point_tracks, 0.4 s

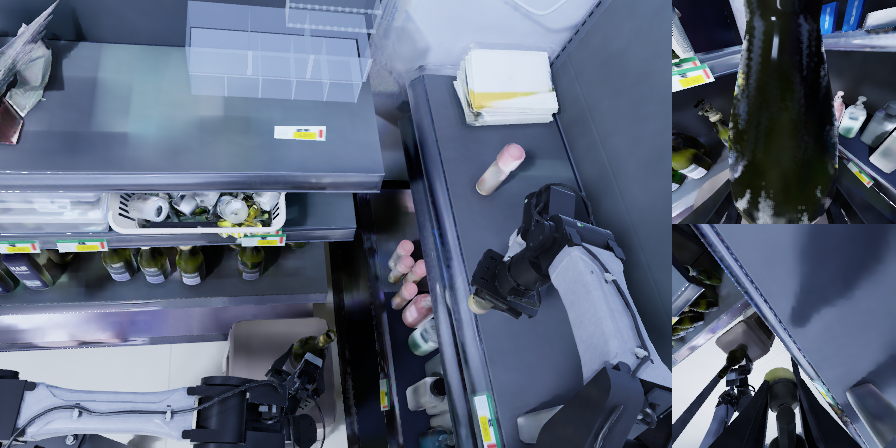R 247 121 830, -14 39 91, 87 49 -8, 30. L -63 276 1047, 34 -64 68, 86 51 5, 66. Camera 828, 18 -45 -88
0: (522.0, 275.7, 0.721)
1: (473.9, 290.4, 0.832)
2: (501.0, 305.6, 0.828)
10: (281.2, 410.1, 0.965)
11: (323.5, 368.4, 1.050)
12: (287.5, 347.5, 1.045)

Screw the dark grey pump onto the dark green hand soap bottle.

0: (511.8, 282.7, 0.688)
1: (466.0, 300.4, 0.797)
2: (477.5, 305.6, 0.797)
10: (298.4, 406.4, 0.945)
11: (333.8, 359.5, 1.024)
12: (314.6, 348.1, 1.024)
